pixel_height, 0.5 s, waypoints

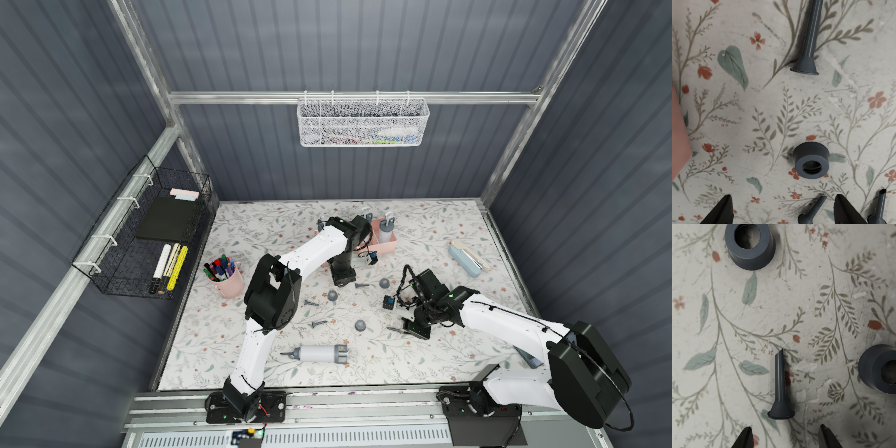R 200 848 325, -36 93 12, 31 0 95, 39. L 9 818 469, -5 100 6, 27 7 -96, 57. Camera 900, 0 77 64, 100 0 0

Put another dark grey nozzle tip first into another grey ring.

R405327052500497503499 L331286067486499514499
